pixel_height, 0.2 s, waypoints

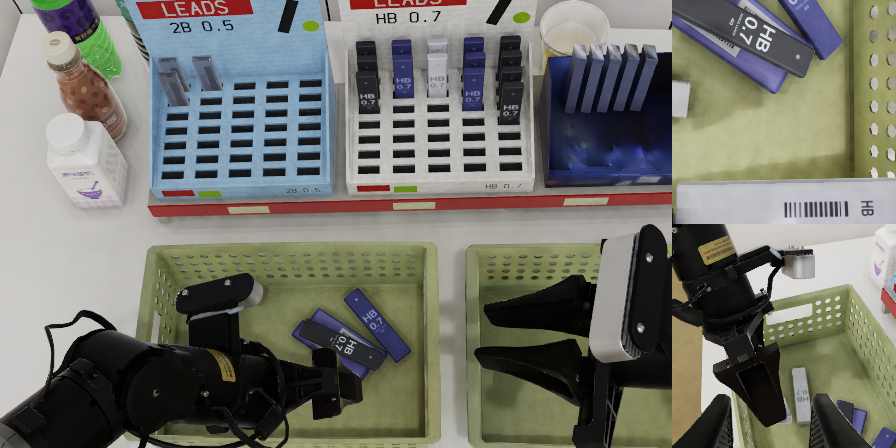R 53 592 209, -91 36 21, 26 8 96, 25. L -104 768 222, 46 87 18, 89 -46 -3, 87. Camera 879, -9 89 45, 99 10 0

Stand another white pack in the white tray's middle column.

R490331286499499500499 L332394147495498476490
